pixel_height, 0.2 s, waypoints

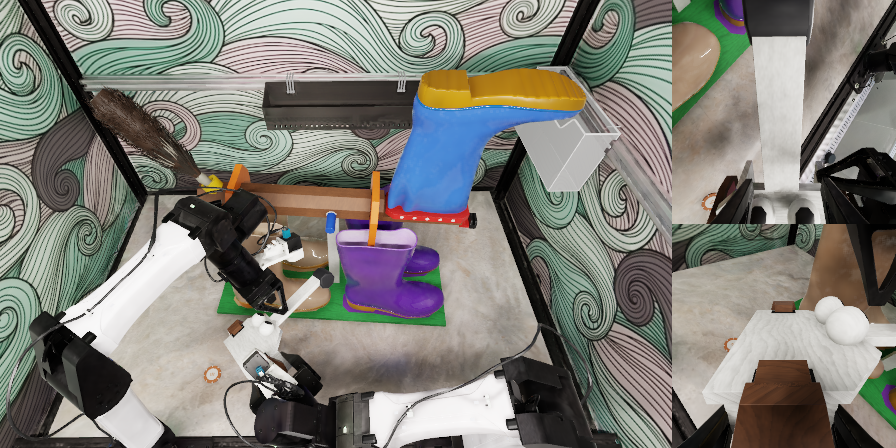R -129 714 244, -55 47 69, 70 -19 69, 67. L -125 660 355, 47 87 -17, 56 -44 -70, 49. Camera 888, -1 77 64, 100 1 0

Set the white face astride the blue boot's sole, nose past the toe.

R271372174500500500459 L259302247494491499501
